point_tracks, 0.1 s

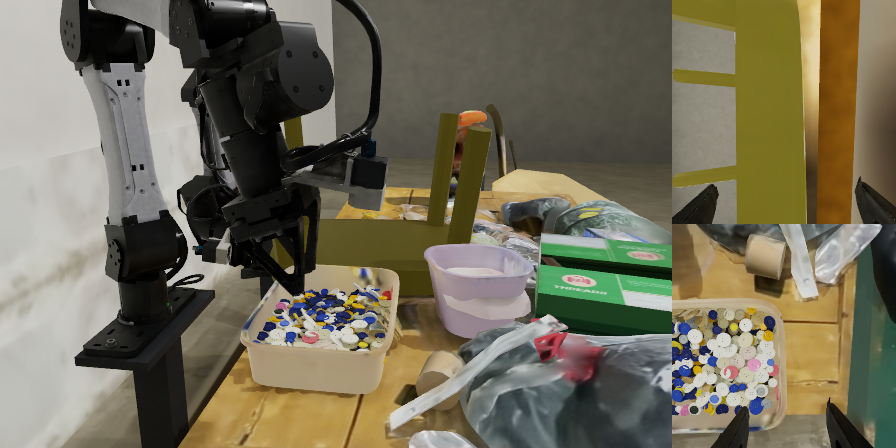R -35 46 530, 32 92 21, -18 28 -94, 50. L -106 47 996, 85 26 -45, -12 95 30, 91. Camera 668, 0 -96 -27
0: (257.5, 154.5, 0.504)
1: (308.3, 258.2, 0.563)
2: (290.9, 284.2, 0.497)
10: (229.0, 232.3, 1.050)
11: (275.8, 276.8, 1.012)
12: (281.3, 221.0, 0.979)

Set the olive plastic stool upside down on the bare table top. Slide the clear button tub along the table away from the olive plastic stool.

0: (257.5, 154.6, 0.504)
1: (308.3, 258.2, 0.563)
2: (290.7, 284.4, 0.497)
10: (221.6, 237.9, 1.061)
11: (264.0, 285.3, 1.019)
12: (269.8, 230.5, 0.981)
